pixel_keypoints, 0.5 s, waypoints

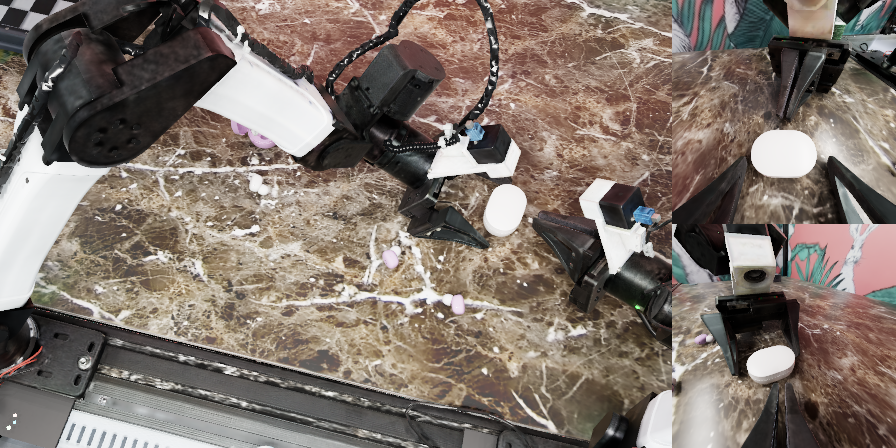R 230 1 741, -71 -50 50, 69 -66 31, 5. L 172 -18 764, 83 51 24, -39 83 -40, 83. Camera 700, 0 -42 -91

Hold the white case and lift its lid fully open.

R810590499701512499715490499 L565394502637531506662425503
